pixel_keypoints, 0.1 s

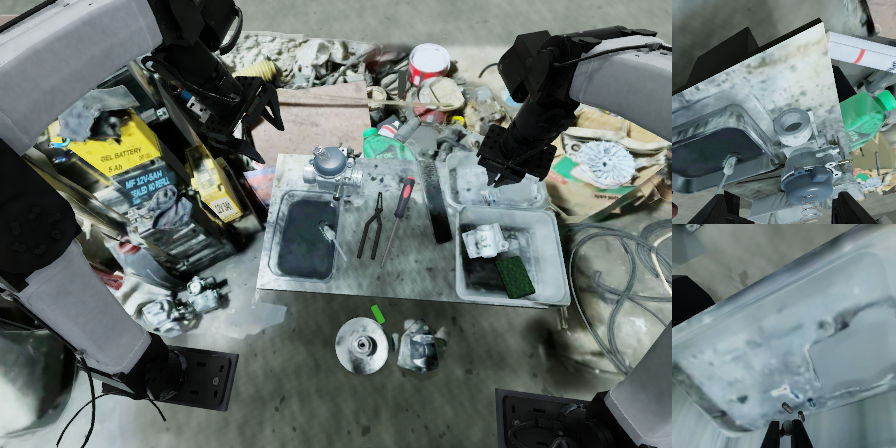R 282 -77 574, 5 42 91, 86 44 -25, 9. L -113 -136 535, 44 41 80, 45 -87 20, 65. Camera 562, -7 -39 -92

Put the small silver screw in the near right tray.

R706375385661443407674449411 L379296500446345501419411499
